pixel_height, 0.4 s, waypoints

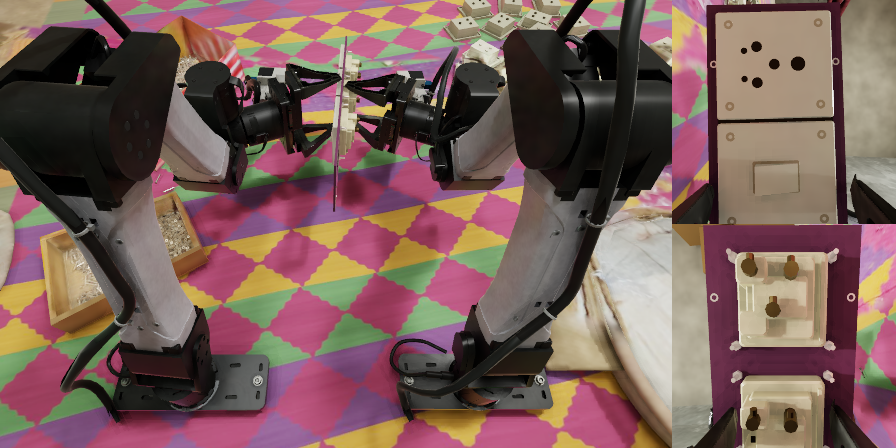R 30 411 480, -91 2 40, -1 100 -7, 57. L -4 406 470, 92 2 40, 0 -100 4, 88. Camera 565, 1 85 52, 100 -1 0

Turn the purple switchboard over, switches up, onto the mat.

R352099164506497499479 L336107155500498501493
